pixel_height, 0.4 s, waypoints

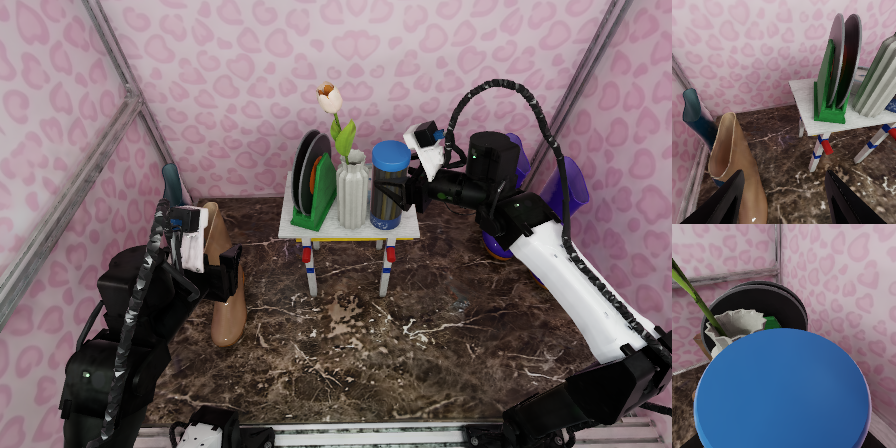R 92 461 504, -83 20 53, 54 2 84, 69. L -205 476 346, 18 34 92, 98 0 -20, 63. Camera 892, -2 77 64, 100 2 0

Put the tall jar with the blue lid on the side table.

R392176428502501502486 L219248416500500500501
